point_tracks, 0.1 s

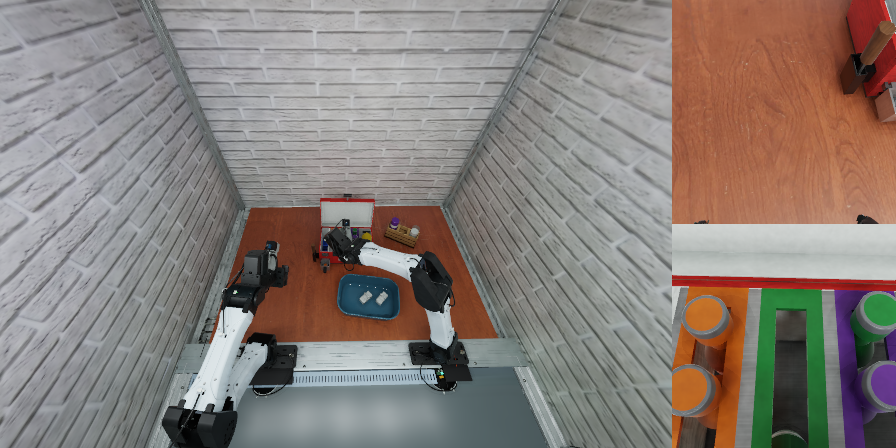R 39 86 939, 1 -12 99, 100 1 -1, 23. L -209 161 778, 8 -9 99, 99 9 -7, 60. Camera 906, 0 -63 -77
0: (345.7, 250.5, 0.820)
1: (339.9, 243.7, 0.940)
2: (349.7, 243.8, 0.939)
10: (264.8, 280.1, 0.659)
11: (289.1, 269.8, 0.775)
12: (267.5, 267.4, 0.781)

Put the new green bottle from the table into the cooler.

0: (346.4, 245.1, 0.830)
1: (343.2, 238.9, 0.949)
2: (347.8, 239.0, 0.949)
10: (264.8, 280.1, 0.659)
11: (289.1, 269.8, 0.775)
12: (267.4, 267.4, 0.781)
